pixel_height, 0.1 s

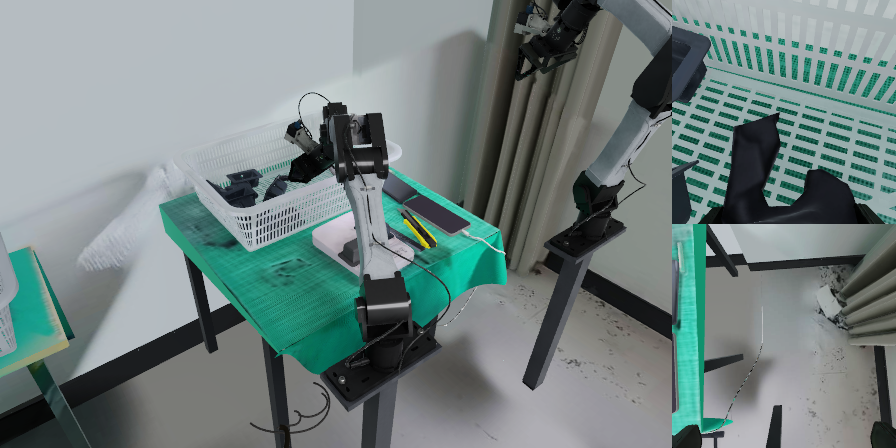R 468 380 1154, -26 88 39, 83 0 56, 92. L -98 652 1148, -61 68 40, 56 1 83, 66. Camera 692, 0 58 81, 100 0 0

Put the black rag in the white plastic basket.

R532072312500500500500 L300173040500500500465
